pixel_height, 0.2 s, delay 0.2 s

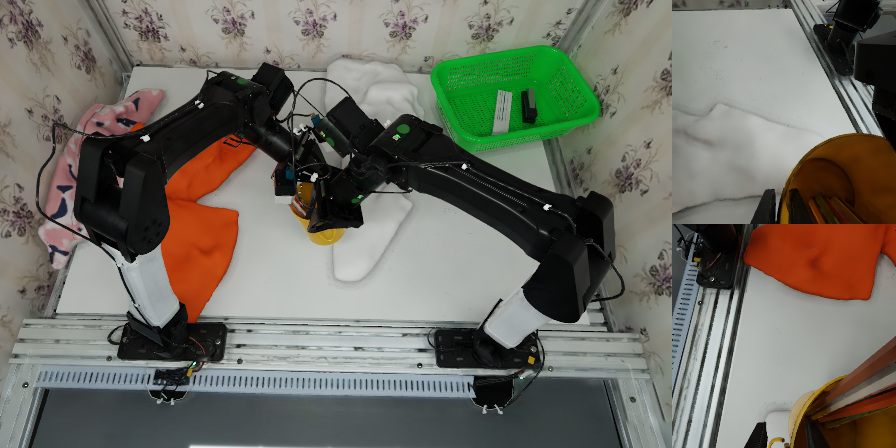R -31 632 328, -56 82 -11, -13 5 99, 22. L -9 645 423, 77 56 -30, -28 -13 -95, 6. Camera 839, 1 89 45, 100 -1 0

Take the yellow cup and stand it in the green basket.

R314222194500503497483 L327179193501500500494
